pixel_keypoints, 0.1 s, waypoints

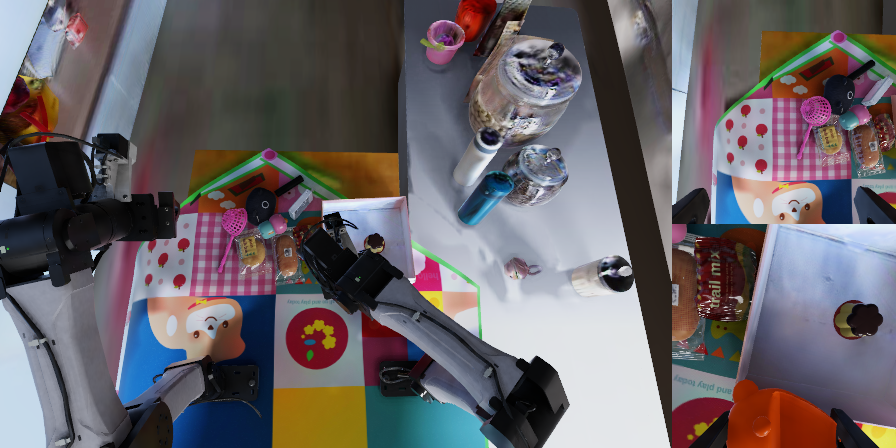R 18 91 778, -5 -1 100, 96 -27 4, 60. L -304 -23 618, 0 -18 98, 100 -2 0, 92. Camera 889, 1 -33 -94

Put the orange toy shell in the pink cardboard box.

R525538514500543505515526511 L267498500
